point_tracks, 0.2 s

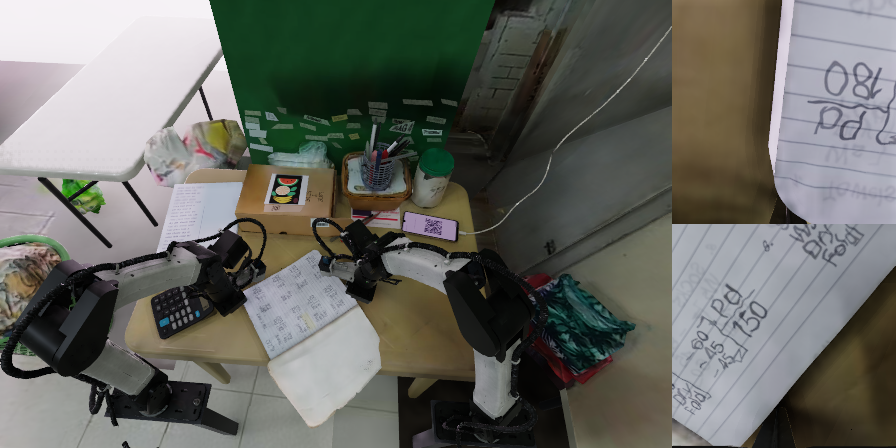R 47 173 926, -25 51 82, 30 -77 57, 0. L -260 203 904, 4 54 84, 67 61 -43, 0. Camera 877, 1 -56 -83
0: (369.3, 272.5, 0.827)
1: (353.0, 294.4, 0.920)
2: (355.2, 287.7, 0.932)
10: (217.7, 285.5, 0.803)
11: (234.9, 307.3, 0.900)
12: (230.6, 301.7, 0.908)

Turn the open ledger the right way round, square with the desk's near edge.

0: (372.6, 278.7, 0.813)
1: (357.9, 302.4, 0.904)
2: (360.2, 295.6, 0.916)
10: (224.0, 274.0, 0.811)
11: (243.9, 292.6, 0.913)
12: (239.6, 287.1, 0.921)
